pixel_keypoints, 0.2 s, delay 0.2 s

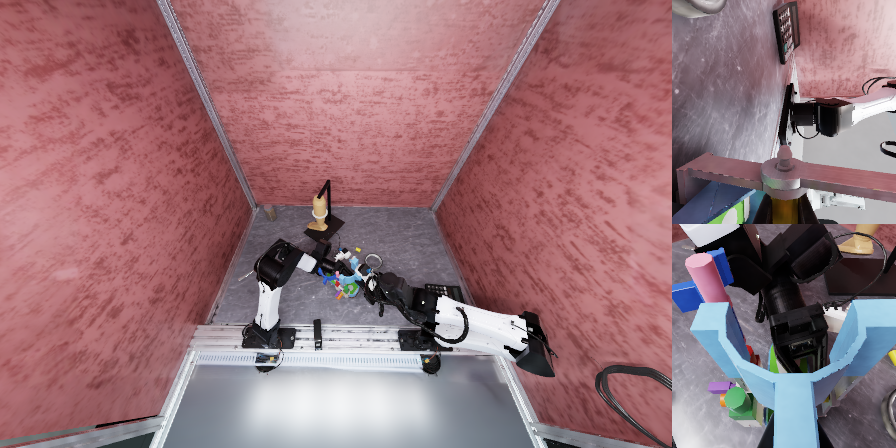R 89 219 724, -65 -10 76, 63 -63 45, 14. L 70 238 847, 91 40 -9, 14 -51 -85, 14. Camera 873, 1 -64 -77

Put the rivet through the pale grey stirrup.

R548603498519589498522582490 L489563498514578508513580494
